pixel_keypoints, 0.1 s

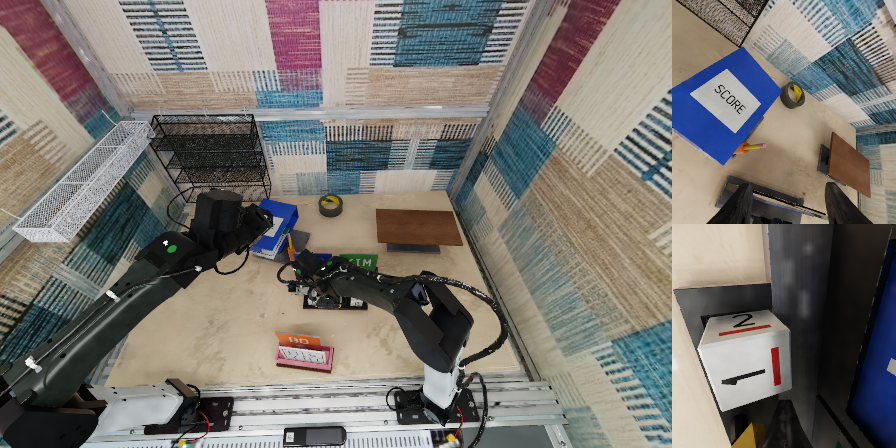R -19 210 800, 1 34 94, 3 -94 34, 0. L -185 -5 643, 21 -26 94, 72 -61 -33, 53. Camera 784, -1 -65 -76

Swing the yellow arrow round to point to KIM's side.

R493602484495612485495603486 L398518500437482498416511502
